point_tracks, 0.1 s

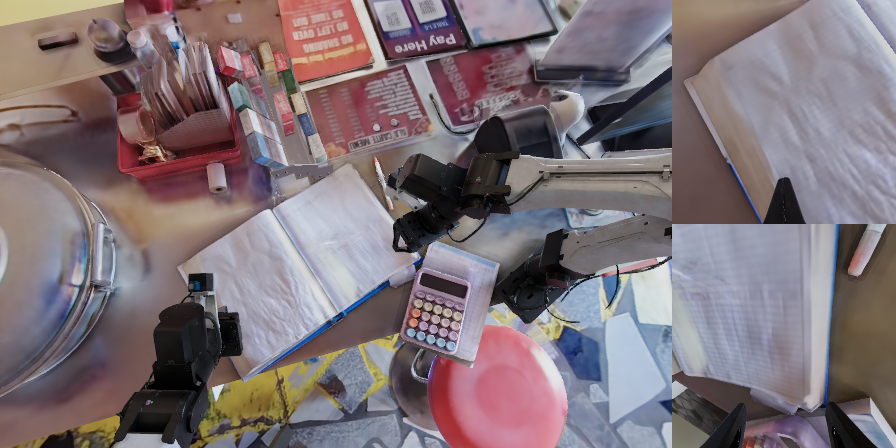R 145 33 729, -31 45 84, 81 -34 48, 59. L -209 165 677, -1 -28 96, 100 -5 0, 0. Camera 910, -1 -30 -95
0: (441.4, 212.1, 0.629)
1: (394.0, 248.1, 0.710)
2: (422.0, 233.6, 0.748)
10: (201.7, 352.5, 0.562)
11: (228.9, 312.1, 0.677)
12: (218.2, 312.7, 0.677)

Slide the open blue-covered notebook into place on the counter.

0: (436.6, 218.5, 0.655)
1: (392.4, 255.0, 0.734)
2: (418.6, 239.1, 0.774)
